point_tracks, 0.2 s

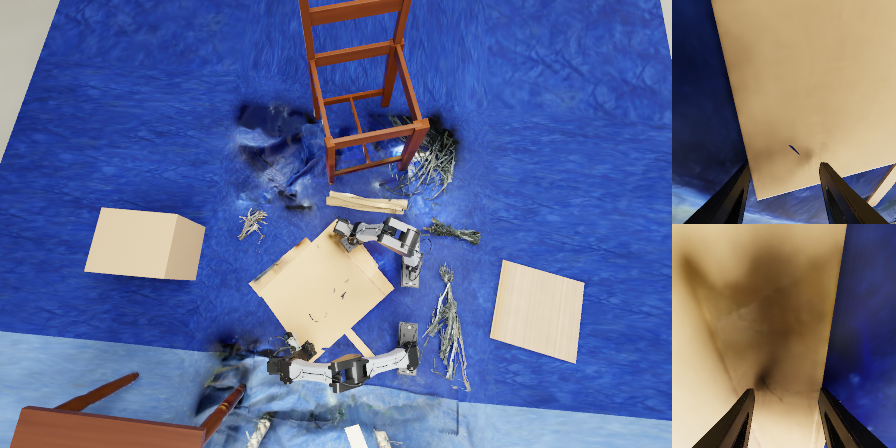R 72 95 1398, -9 27 96, 79 -56 24, 57. L -129 566 1291, 20 11 97, 75 -66 -8, 63. Camera 1403, 0 -21 -98
0: (354.5, 237.9, 1.283)
1: (344.5, 248.1, 1.389)
2: (356.8, 238.9, 1.407)
10: (298.4, 359.5, 1.174)
11: (314.0, 344.3, 1.288)
12: (300.3, 356.0, 1.294)

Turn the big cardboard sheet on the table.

0: (353.2, 238.0, 1.277)
1: (342.3, 248.8, 1.380)
2: (354.5, 239.7, 1.402)
10: (297.7, 359.2, 1.169)
11: (312.9, 343.6, 1.283)
12: (299.1, 355.0, 1.290)
